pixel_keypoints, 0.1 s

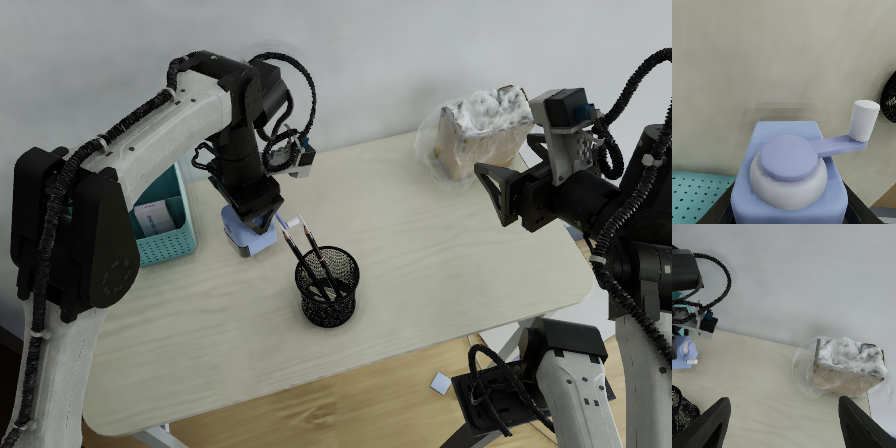R 207 -80 614, -48 -52 71, 86 -46 24, 78. L -129 -13 785, 2 63 78, 58 63 -52, 57. Camera 740, 0 -54 -84

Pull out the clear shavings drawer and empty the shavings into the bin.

R747488507629453494681397508 L407406542428498555408456539
